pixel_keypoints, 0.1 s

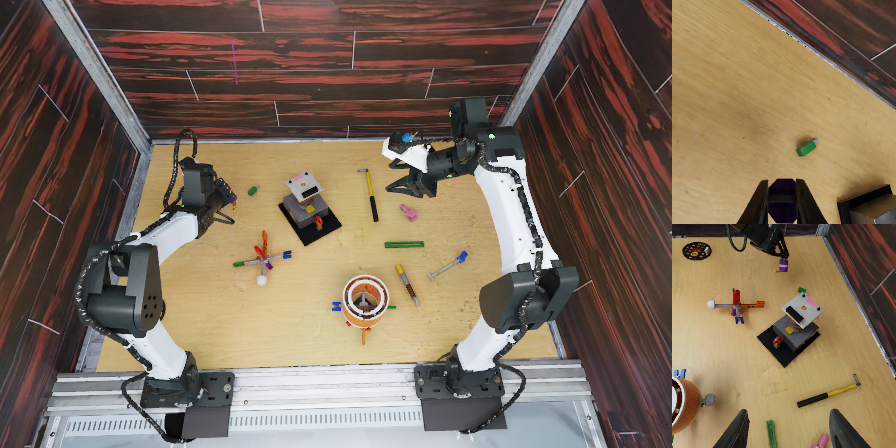R 119 -98 783, -76 13 64, 18 -90 39, 52. L -310 -90 1000, -4 -33 94, 85 -51 -14, 21. Camera 936, 1 -50 -86

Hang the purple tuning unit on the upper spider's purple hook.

R600401501544447487544395481 L376454472397423467391428467
